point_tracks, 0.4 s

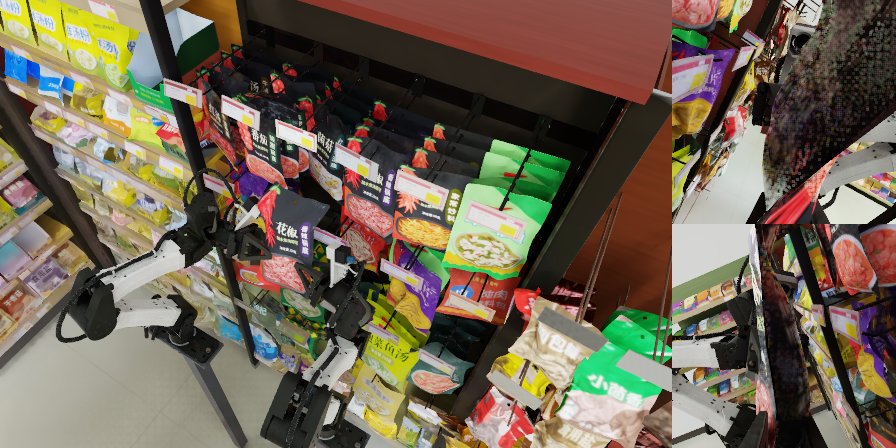R -77 92 1107, -77 -59 26, 53 -35 77, 19. L -151 68 1134, 88 35 -31, -40 24 -88, 20. Camera 2273, 0 -63 -77
0: (342.6, 297.7, 1.076)
1: (296.8, 268.3, 1.092)
2: (307.0, 261.1, 1.123)
10: (229.3, 234.6, 1.171)
11: (266.7, 255.8, 1.117)
12: (275.8, 250.7, 1.152)

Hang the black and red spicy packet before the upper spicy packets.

0: (342.0, 298.6, 1.075)
1: (293.0, 271.6, 1.083)
2: (308.9, 260.2, 1.130)
10: (229.0, 234.9, 1.171)
11: (269.4, 254.1, 1.127)
12: (273.7, 251.5, 1.144)
